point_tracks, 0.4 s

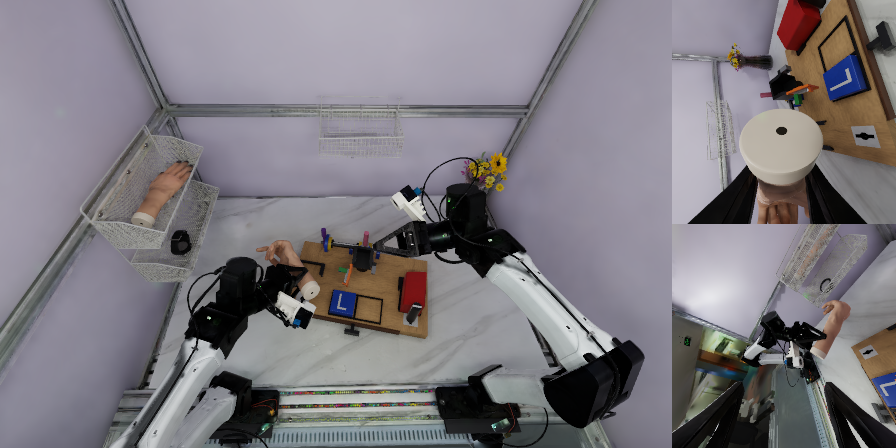R 94 46 618, -99 16 3, 5 13 99, 80. L -89 136 734, 66 -19 73, -30 83 48, 46. Camera 883, 1 -63 -77
0: (437.6, 236.5, 0.615)
1: (383.4, 244.2, 0.568)
2: (378.5, 247.0, 0.668)
10: (259.7, 296.3, 0.646)
11: (297.3, 288.2, 0.749)
12: (303.7, 268.8, 0.718)

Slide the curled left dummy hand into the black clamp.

0: (436.8, 236.5, 0.618)
1: (383.0, 244.4, 0.570)
2: (378.0, 247.4, 0.670)
10: (271.4, 286.4, 0.629)
11: (319.9, 267.8, 0.687)
12: (321.2, 263.9, 0.671)
